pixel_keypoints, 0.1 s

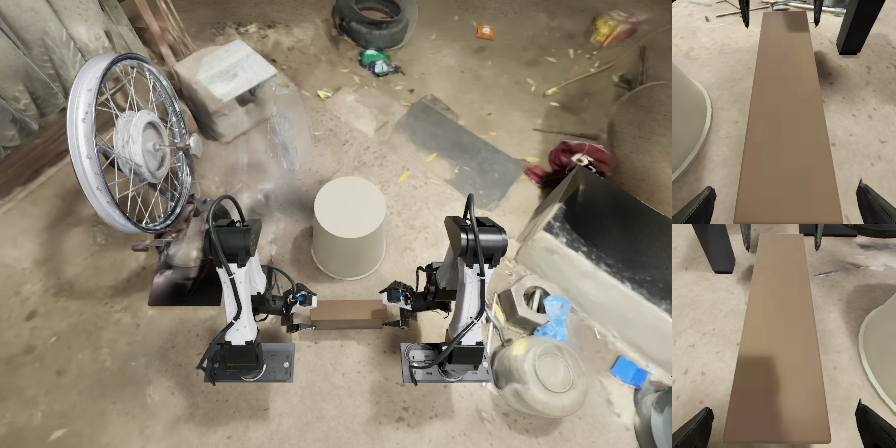R 149 256 1069, -84 26 48, -1 -89 46, 92. L -71 264 1070, 85 24 47, 0 89 -46, 92. Camera 1213, -1 -47 -88

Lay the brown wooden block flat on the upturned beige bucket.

R586617502549644510547609493 L440620502476645511476612493
